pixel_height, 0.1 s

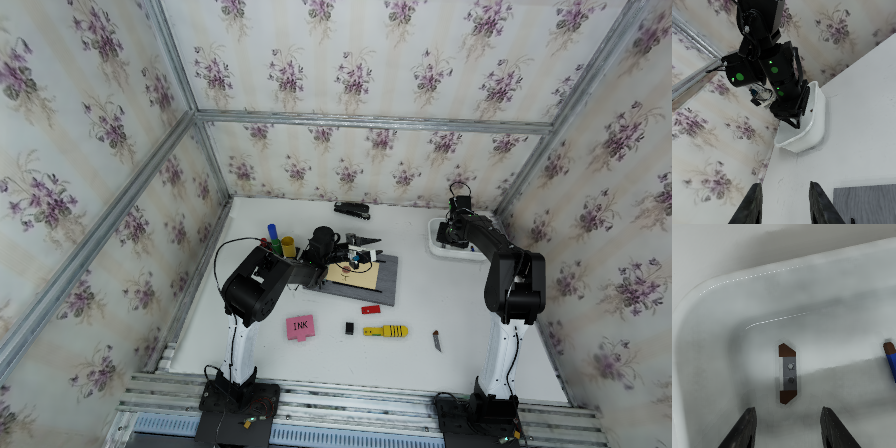R 413 817 635, 17 87 47, 94 0 -34, 41. L 136 712 519, 97 3 22, 13 72 -68, 32. Camera 889, 1 76 65, 100 -1 0

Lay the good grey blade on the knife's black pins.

R449236088500500500501 L377247178500500500501
